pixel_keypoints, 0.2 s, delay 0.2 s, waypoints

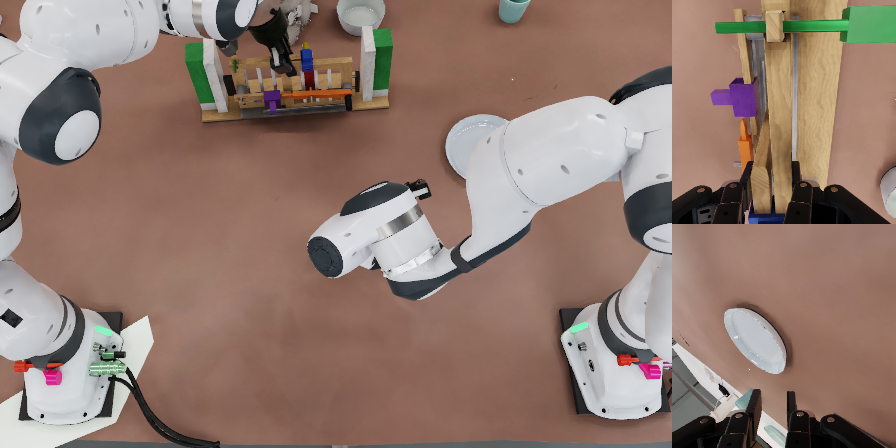R 151 -72 1214, 49 -32 81, -79 23 57, 25. L -97 -337 1319, 27 37 89, -9 -91 41, 32. Camera 1232, -1 -41 -91

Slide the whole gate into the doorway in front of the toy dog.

R551471499588439498566449501 L434193511454243505454255514
